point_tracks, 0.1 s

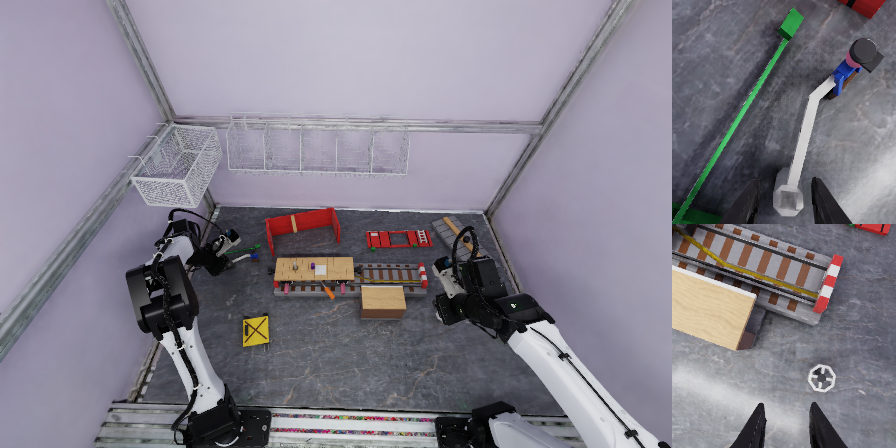R 274 206 731, -18 20 96, 94 -24 22, 29. L -371 136 967, 32 29 90, 73 53 -43, 34. Camera 859, 1 -64 -77
0: (469.8, 306.5, 0.616)
1: (432.4, 305.6, 0.726)
2: (448.6, 299.8, 0.737)
10: (202.9, 257.1, 0.858)
11: (233.4, 267.9, 0.955)
12: (224.5, 258.7, 0.978)

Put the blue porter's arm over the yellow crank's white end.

0: (469.8, 306.6, 0.616)
1: (432.3, 305.6, 0.726)
2: (448.7, 299.7, 0.737)
10: (203.0, 257.0, 0.858)
11: (230.6, 264.9, 0.963)
12: (227.3, 261.5, 0.971)
